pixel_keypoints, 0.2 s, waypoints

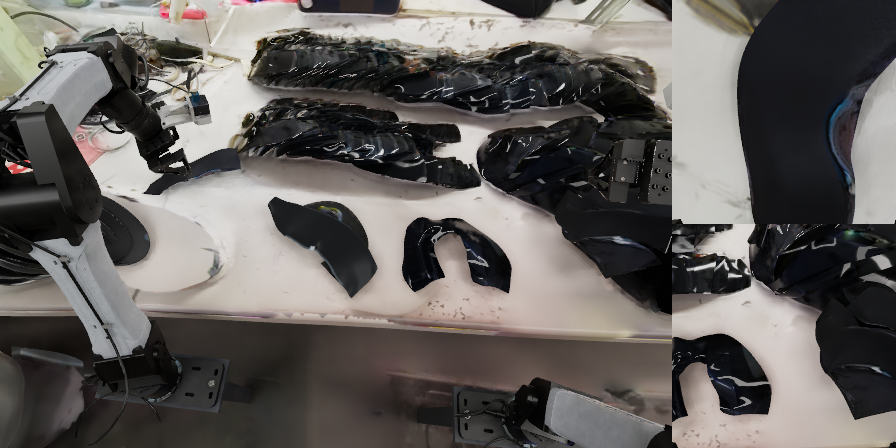R 373 -55 468, 3 -7 100, 99 10 -2, 95. L -320 -144 767, 22 34 91, 42 81 -40, 94. Camera 703, 2 -45 -89

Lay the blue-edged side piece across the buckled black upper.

R879425500 L297351506348435499332375507
